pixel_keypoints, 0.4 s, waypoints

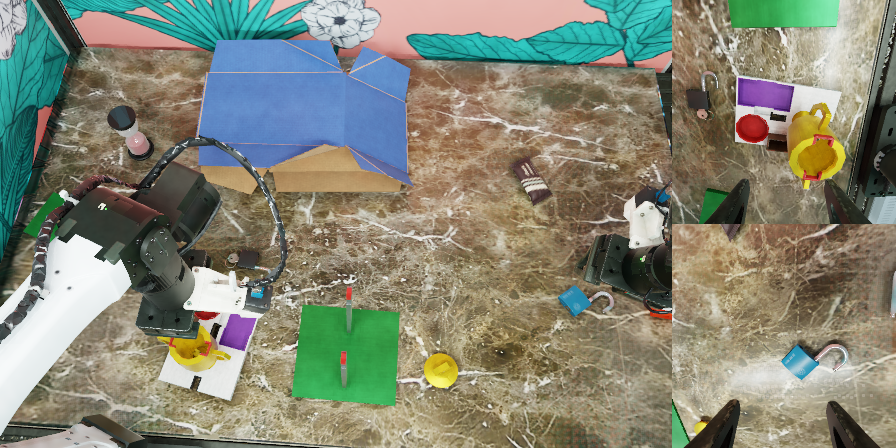R 370 72 799, -13 16 98, 93 37 6, 59. L -185 113 744, 6 45 89, -10 89 -44, 55. Camera 873, -2 -42 -91

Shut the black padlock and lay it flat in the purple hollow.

R771565462675509429712551475 L339540527387629522362559523
